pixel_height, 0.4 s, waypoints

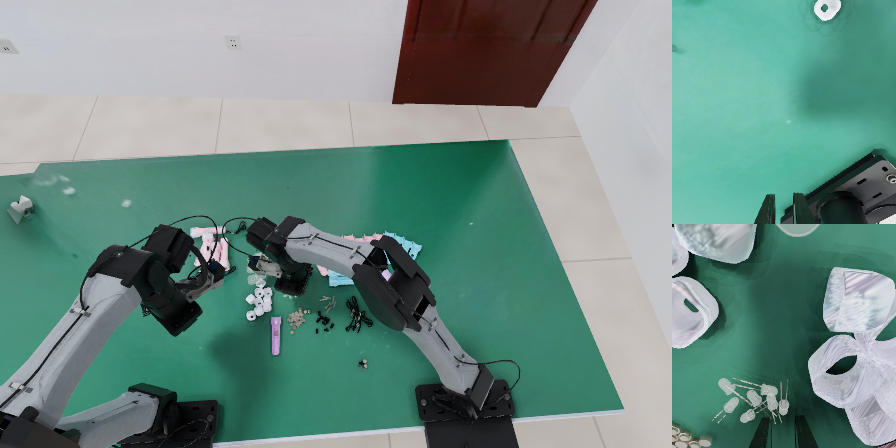R -92 883 362, 2 100 0, 28 0 96, 15. L -302 754 237, 0 100 -1, 75 -1 -66, 12. Camera 900, 0 85 52, 100 0 0

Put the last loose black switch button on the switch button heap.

R306292049505493507500 L186320145500500500499
